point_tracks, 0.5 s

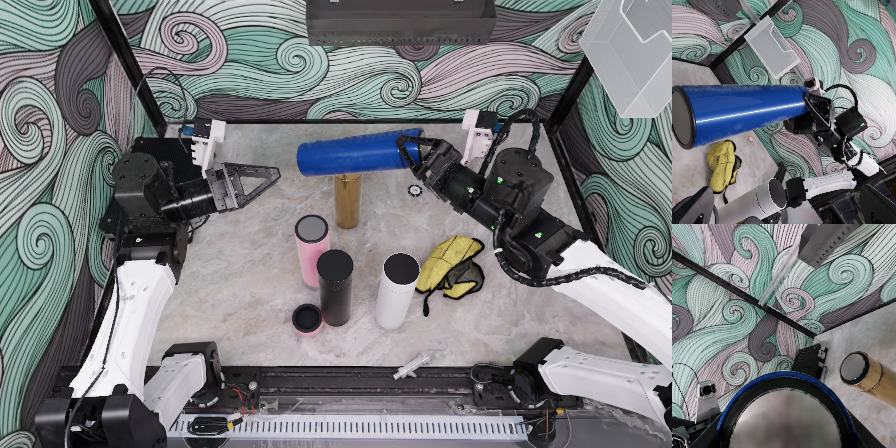R 121 -120 670, -66 -60 46, 44 19 88, 64. L -104 -72 645, 94 -30 17, 19 4 -98, 94. Camera 858, -1 -55 -83
0: (470.4, 191.8, 0.615)
1: (403.1, 140.7, 0.633)
2: (417.6, 158.8, 0.707)
10: (193.2, 200.0, 0.625)
11: (271.1, 174.9, 0.589)
12: (268.6, 180.1, 0.701)

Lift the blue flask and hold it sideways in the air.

0: (468.2, 211.1, 0.617)
1: (420.9, 143.0, 0.599)
2: (413.4, 157.0, 0.666)
10: (185.4, 168.5, 0.619)
11: (256.2, 126.4, 0.576)
12: (262.6, 147.7, 0.690)
